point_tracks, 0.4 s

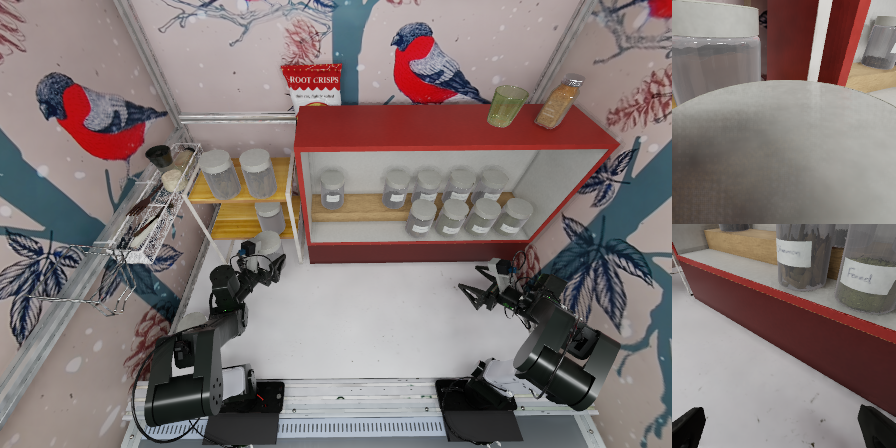R 407 161 825, -63 -38 67, 76 -49 44, 91. L -197 89 839, 45 -61 65, 89 30 -35, 80. Camera 883, 0 -65 -76
0: (514.3, 300.4, 0.745)
1: (461.2, 288.4, 0.801)
2: (481.3, 267.3, 0.850)
10: (245.1, 282.6, 0.761)
11: (284.9, 258.6, 0.821)
12: (258.4, 247.7, 0.856)

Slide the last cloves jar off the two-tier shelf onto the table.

0: (514.3, 300.4, 0.745)
1: (461.1, 288.5, 0.801)
2: (481.3, 267.2, 0.850)
10: (262.2, 280.8, 0.767)
11: (304.3, 261.7, 0.806)
12: (282.5, 244.9, 0.844)
